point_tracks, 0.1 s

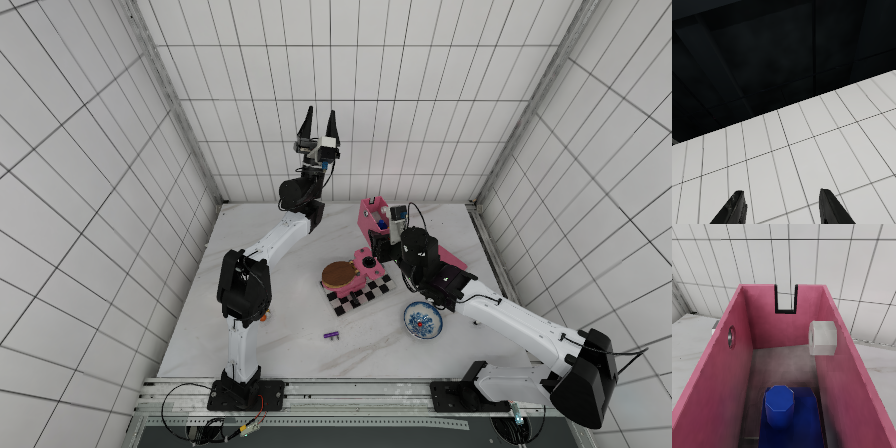R 125 20 747, -34 -49 80, 94 -20 27, 63. L -32 -247 611, 18 -92 -36, 95 7 30, 45. Camera 882, 0 -64 -76
0: (405.2, 256.6, 0.650)
1: (367.9, 234.2, 0.736)
2: (394.9, 228.1, 0.758)
10: (314.1, 167.1, 0.655)
11: (335.7, 116.9, 0.621)
12: (307.7, 111.5, 0.602)

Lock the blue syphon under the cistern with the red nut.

0: (392.7, 268.7, 0.670)
1: (371.2, 240.2, 0.765)
2: (385.3, 238.7, 0.771)
10: (313.7, 166.8, 0.653)
11: (335.1, 116.5, 0.619)
12: (307.3, 111.2, 0.600)
